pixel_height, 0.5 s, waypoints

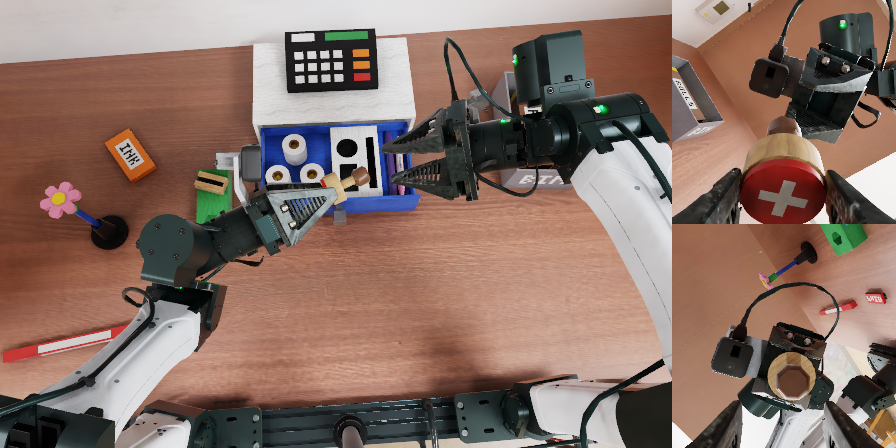R 74 485 246, -92 39 2, 31 78 -54, 39. L -16 508 216, 90 -11 41, 14 -83 -54, 37. Camera 786, 0 95 32, 100 0 0

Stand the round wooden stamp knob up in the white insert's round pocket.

R396167302497498503499 L325192282501499499463
